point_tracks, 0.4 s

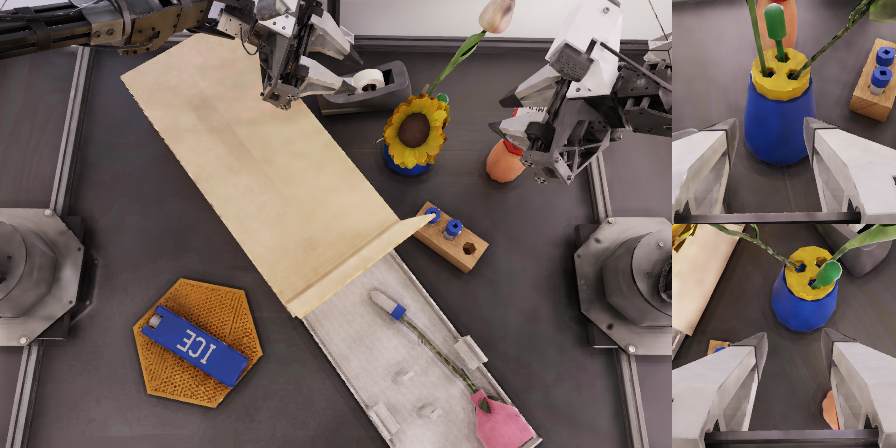R 201 -122 586, -59 -11 80, 48 -85 24, 31. L 19 -198 680, 88 30 36, -20 94 -29, 36. Camera 773, 1 -30 -95
0: (621.7, 110.1, 0.490)
1: (503.5, 134.8, 0.580)
2: (521.2, 99.4, 0.592)
10: (266.0, 34.0, 0.636)
11: (346.5, 91.9, 0.672)
12: (354.6, 56.0, 0.688)

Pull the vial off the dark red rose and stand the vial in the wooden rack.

0: (646.4, 150.1, 0.485)
1: (527.1, 179.7, 0.577)
2: (528.2, 135.1, 0.575)
10: (222.2, 69.7, 0.545)
11: (312.6, 138.5, 0.592)
12: (333.5, 93.0, 0.578)
